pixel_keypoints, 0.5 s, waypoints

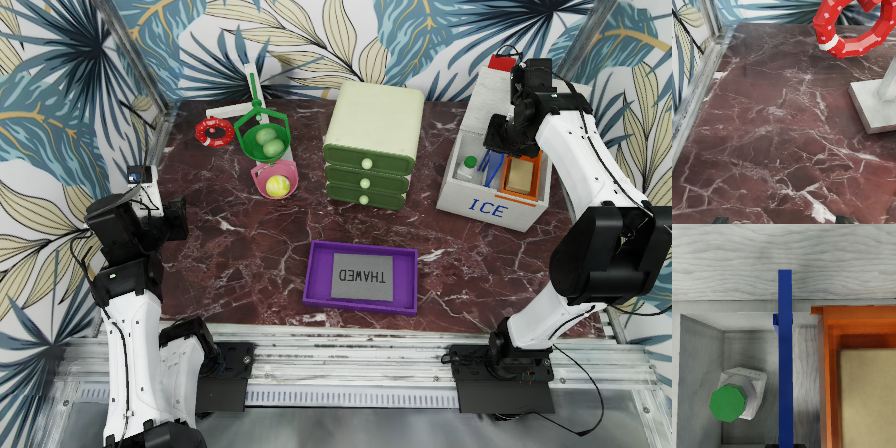R 362 -171 815, 18 0 98, 94 29 -17, 5. L -333 -41 754, -6 -53 84, 100 -7 3, 45. Camera 844, -2 -48 -88

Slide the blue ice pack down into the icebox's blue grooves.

R678371530659387525666390527 L313520500353468500317471500
